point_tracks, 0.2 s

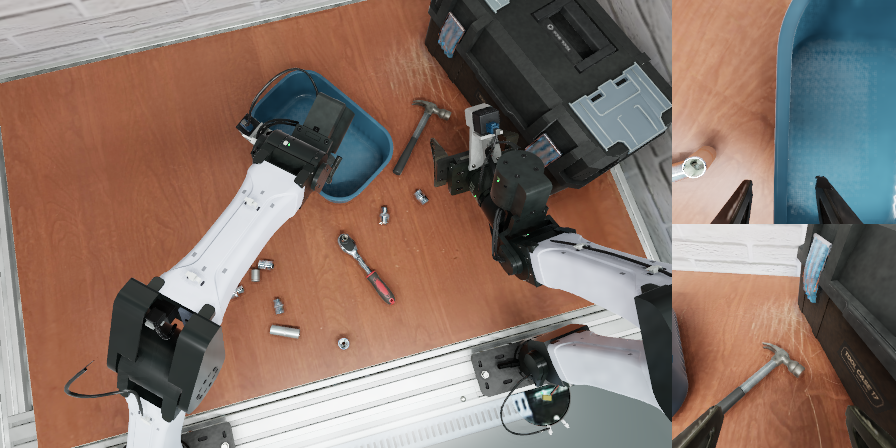R 209 -146 727, -23 -76 60, 96 -28 1, 87. L -70 -94 752, -15 -13 98, 67 -74 0, 40. Camera 768, 0 -21 -98
0: (491.2, 188.6, 0.655)
1: (429.1, 146.7, 0.727)
2: (489.9, 129.0, 0.728)
10: (300.6, 171.0, 0.634)
11: (307.3, 157.5, 0.752)
12: (284.4, 183.1, 0.752)

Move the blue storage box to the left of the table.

10: (297.3, 169.7, 0.636)
11: (304.7, 156.3, 0.754)
12: (281.8, 181.7, 0.754)
